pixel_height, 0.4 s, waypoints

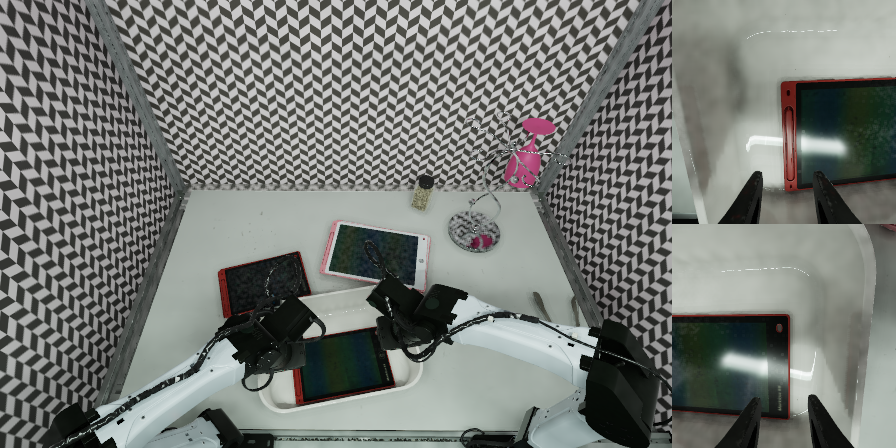R 121 790 330, -15 95 26, 98 10 18, 33. L -105 791 287, 6 96 28, 98 -11 14, 34. Camera 882, 0 77 63, 100 0 0

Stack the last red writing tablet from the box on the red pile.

R391344058501501502500 L288361060501495499499
